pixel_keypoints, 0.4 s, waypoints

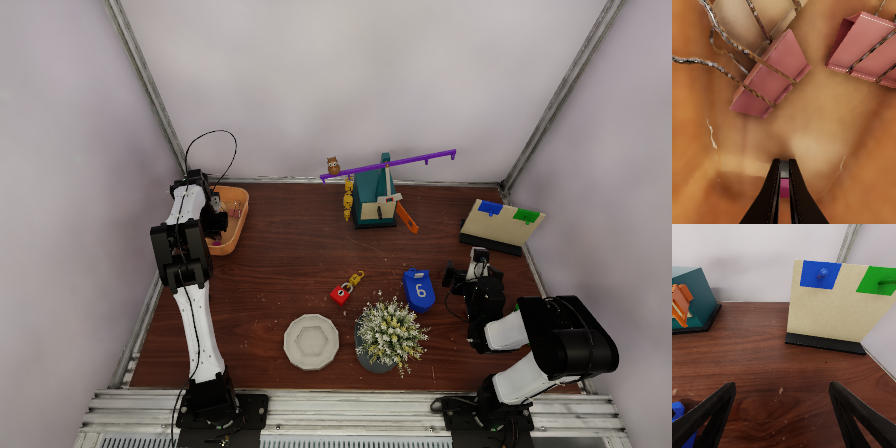R 370 116 957, 15 -56 82, 99 8 -13, 92. L -374 39 1074, -2 53 85, 100 -5 6, 9. Camera 894, 2 -62 -79

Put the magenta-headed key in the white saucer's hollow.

R639608500 L367478473382510475376511476
